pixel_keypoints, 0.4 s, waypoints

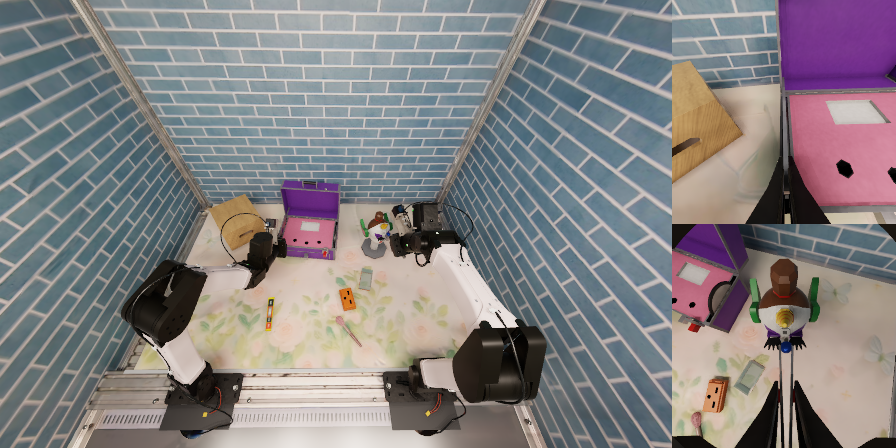R 197 61 749, -20 8 98, 95 -24 21, 17. L -222 53 876, 8 -42 90, 100 7 -5, 4. Camera 801, 1 -64 -77

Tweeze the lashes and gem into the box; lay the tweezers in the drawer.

R578527498555528499563525496 L433545500445520500441520500
